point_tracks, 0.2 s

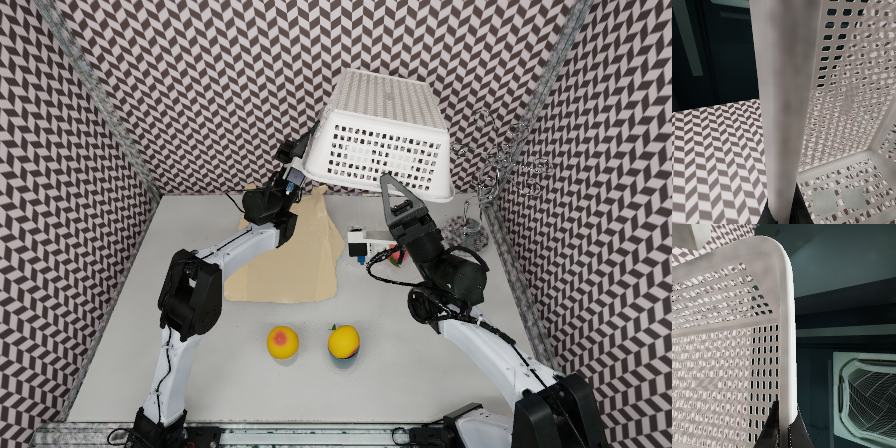R 82 -68 560, -51 -82 -26, -4 33 -94, 5. L -36 -189 689, 48 -75 -45, 88 43 21, 5. Camera 892, -1 -63 -78
0: (421.5, 242.0, 0.591)
1: (386.9, 179.6, 0.571)
2: (388.4, 183.0, 0.548)
10: (291.9, 177.3, 0.743)
11: (323.5, 130.4, 0.692)
12: (312.1, 124.2, 0.686)

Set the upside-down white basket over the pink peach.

0: (421.6, 242.0, 0.591)
1: (387.1, 179.9, 0.569)
2: (388.3, 182.6, 0.550)
10: (292.4, 177.6, 0.743)
11: (323.9, 130.9, 0.691)
12: (314.2, 125.4, 0.686)
